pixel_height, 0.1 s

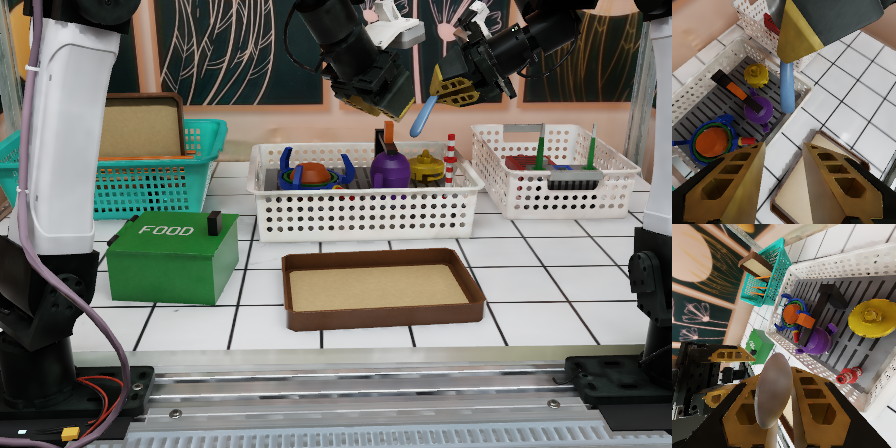R 144 192 979, -82 54 18, 56 71 43, 8. L 66 204 915, 46 78 42, 67 0 -74, 33. Camera 403, 0 37 93, 100 0 0

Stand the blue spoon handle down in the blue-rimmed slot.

R496094207507524467492 L378167132488530536491
